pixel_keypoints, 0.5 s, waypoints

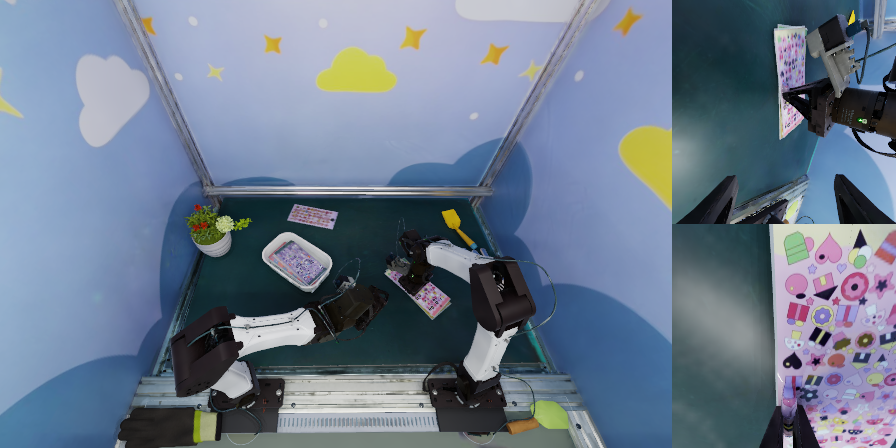R 256 226 941, 0 66 75, 75 -50 43, 9. L 124 231 798, 65 1 76, 49 -77 -41, 70. Camera 893, 1 -64 -77

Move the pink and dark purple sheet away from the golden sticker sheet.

R585563480574593485577588480 L517632500550605503535632498
